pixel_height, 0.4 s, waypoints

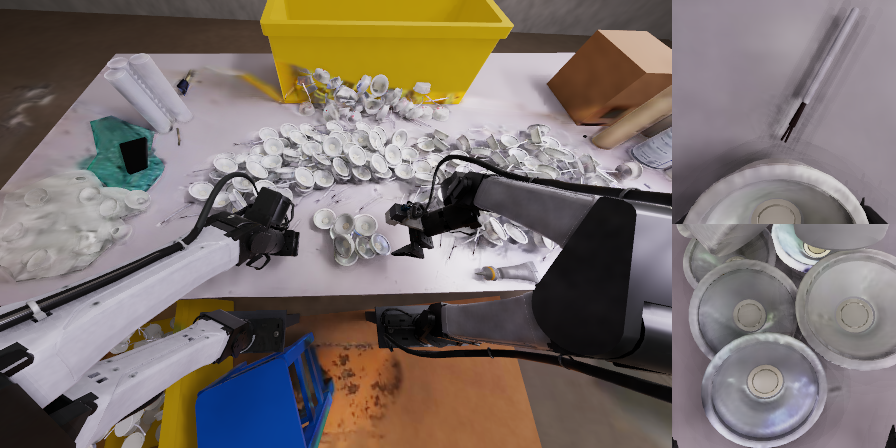R 169 494 184, -66 75 -3, 6 9 99, 92. L -149 526 173, 2 96 26, 100 -1 -6, 69. Camera 557, 1 91 41, 100 -1 0

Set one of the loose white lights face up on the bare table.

R393239060495504500500 L283245027498500501493
